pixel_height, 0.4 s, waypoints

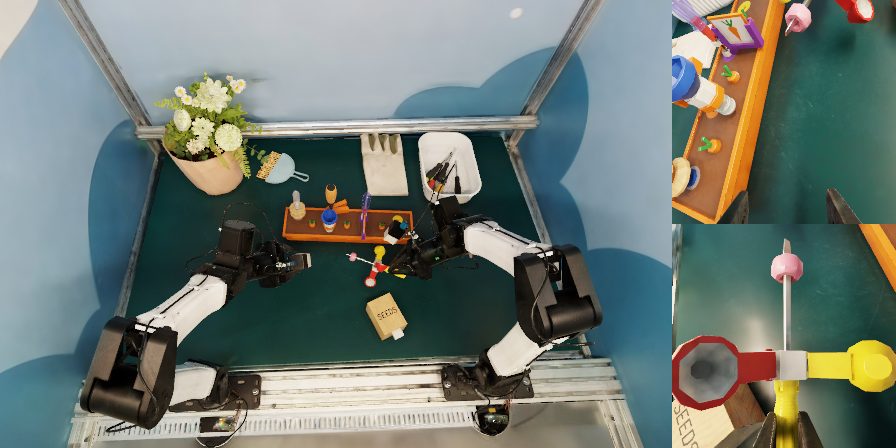R 149 851 357, -76 64 -10, 20 38 91, 15. L -96 836 371, 68 61 40, 12 45 -89, 45. Camera 935, 1 87 49, 100 -1 0

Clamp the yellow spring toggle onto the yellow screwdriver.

R393268084500500500485 L247272078449407498510
